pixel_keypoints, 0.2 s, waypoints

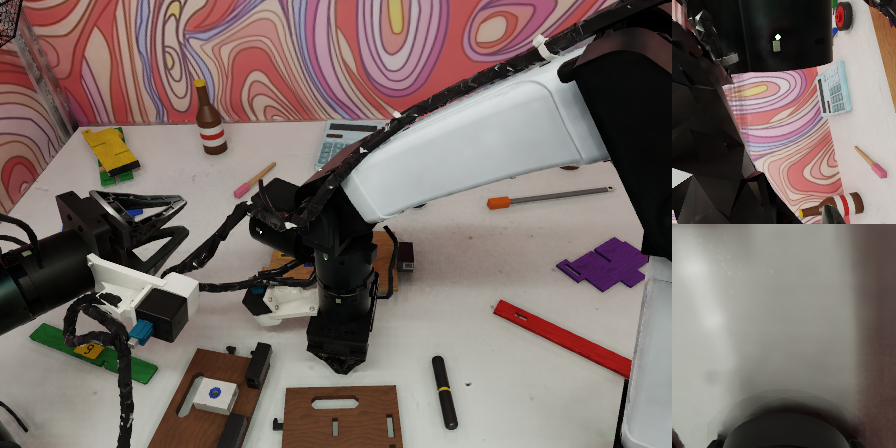R 12 152 547, 3 74 67, 19 -66 73, 53. L -165 -4 446, 64 -39 66, -17 77 62, 37. Camera 495, -3 -74 -68

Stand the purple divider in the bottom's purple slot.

R505586506504695536509661481 L206568483337517486332444477
